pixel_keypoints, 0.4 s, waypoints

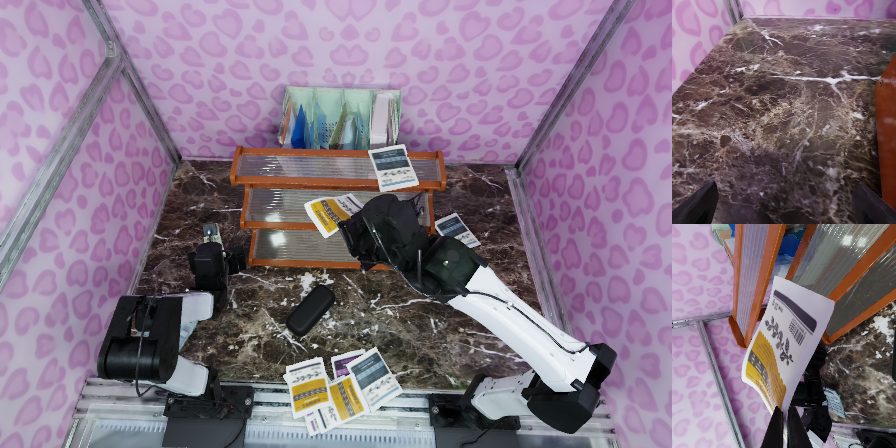R 16 5 721, -52 -26 81, 32 83 46, 4. L -322 71 1030, -22 -42 88, 97 -14 18, 90. Camera 973, -1 -53 -85

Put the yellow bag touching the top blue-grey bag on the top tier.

R527485511508450528509462522 L381573500
